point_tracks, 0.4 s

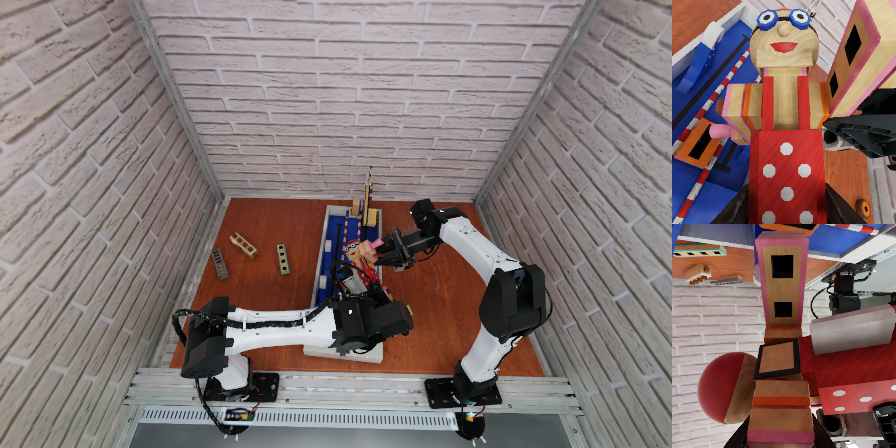R 113 95 762, -92 38 13, 22 75 -62, 31. L 90 169 724, 18 -33 93, 79 -51 -33, 46. Camera 890, 1 -63 -78
0: (416.7, 241.9, 0.746)
1: (373.2, 250.4, 0.778)
2: (379.0, 265.5, 0.746)
10: (366.2, 316.0, 0.613)
11: (379.9, 281.6, 0.713)
12: (359.3, 292.3, 0.735)

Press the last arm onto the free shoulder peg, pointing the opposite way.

0: (417.4, 241.5, 0.744)
1: (375.4, 254.4, 0.765)
2: (377.7, 260.3, 0.752)
10: (365.2, 316.6, 0.615)
11: (371.1, 286.4, 0.724)
12: (364.8, 289.6, 0.730)
